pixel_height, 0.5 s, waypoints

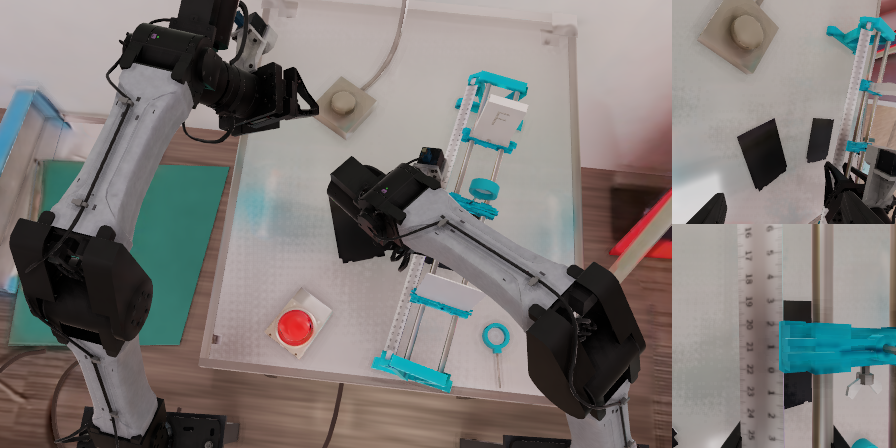R 159 816 266, 45 86 24, 88 -38 -30, 41. L -55 700 400, 60 78 15, 80 -60 -6, 70. Camera 900, 1 95 32, 100 -1 0

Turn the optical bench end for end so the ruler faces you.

R418249088502478502459 L380094143489502463499
